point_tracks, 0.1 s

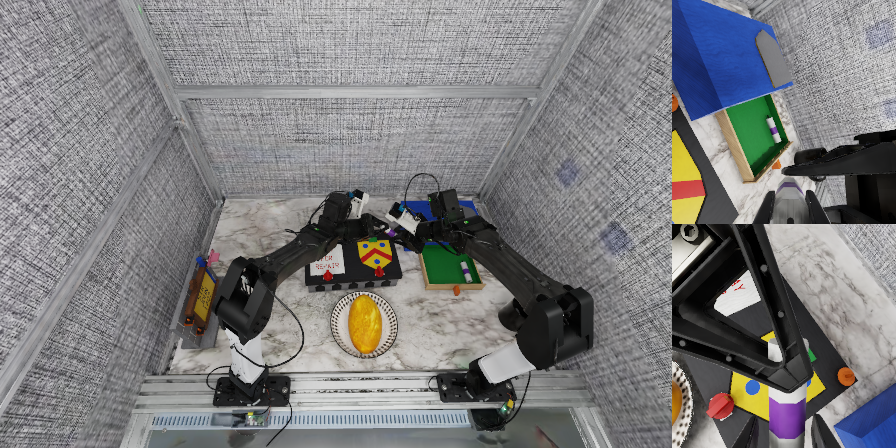R 181 34 831, -60 11 79, 46 -76 46, 33. L 139 10 828, 89 -3 45, 43 -25 -87, 18. Camera 889, 0 -63 -77
0: (431.5, 231.6, 0.735)
1: (393.3, 242.3, 0.819)
2: (399.7, 228.5, 0.843)
10: (347.5, 228.8, 0.774)
11: (386.5, 225.8, 0.811)
12: (379.1, 228.9, 0.845)

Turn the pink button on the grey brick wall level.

0: (445.1, 230.8, 0.704)
1: (403.8, 241.5, 0.787)
2: (410.5, 227.0, 0.811)
10: (347.2, 228.6, 0.775)
11: (384.5, 226.3, 0.819)
12: (380.7, 227.9, 0.836)
